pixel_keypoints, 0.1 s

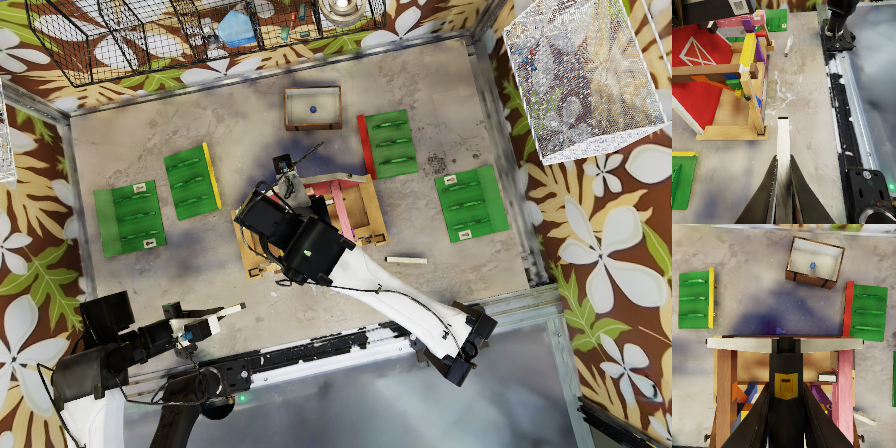R -72 -36 656, -11 -35 93, 96 -26 2, 28. L -238 182 670, 71 -20 67, 28 96 -1, 11. Camera 867, 0 -8 -100

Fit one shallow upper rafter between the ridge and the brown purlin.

R465506500460475500469471500 L329659464398627444395613445
